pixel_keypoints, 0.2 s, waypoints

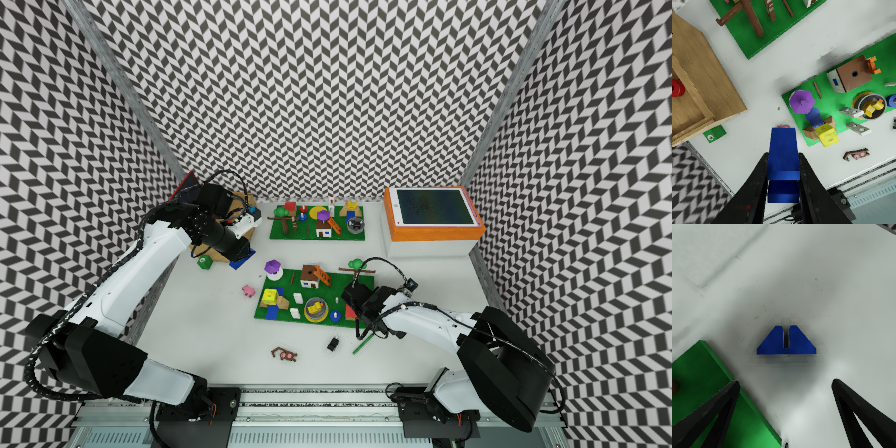R 178 258 745, 45 19 87, 66 58 -47, 92. L -263 77 698, 14 38 91, 82 47 -32, 26. Camera 795, -1 -64 -77

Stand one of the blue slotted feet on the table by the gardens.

R547634500 L393504499420523513410516501
